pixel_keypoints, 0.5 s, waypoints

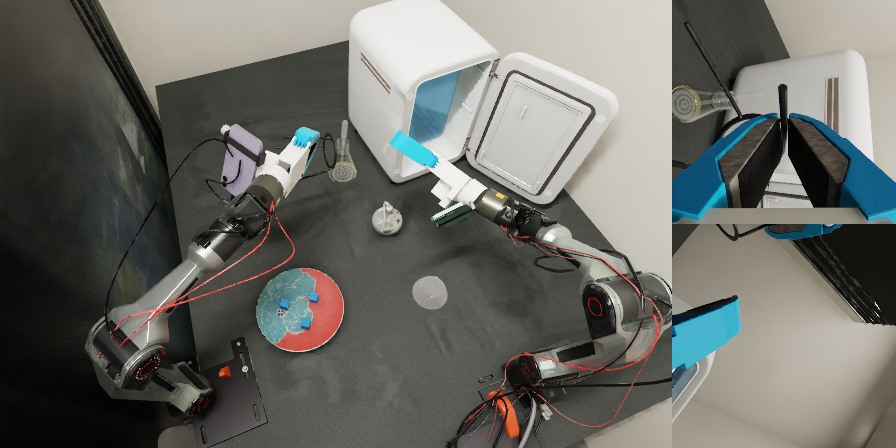R 153 -179 891, -69 -63 36, -46 0 -89, 128. L -57 -185 876, 28 -57 77, 27 -72 -64, 5. Camera 962, -2 -54 -84

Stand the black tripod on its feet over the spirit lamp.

R594417470561350424527417516 L454408485477363486474375482
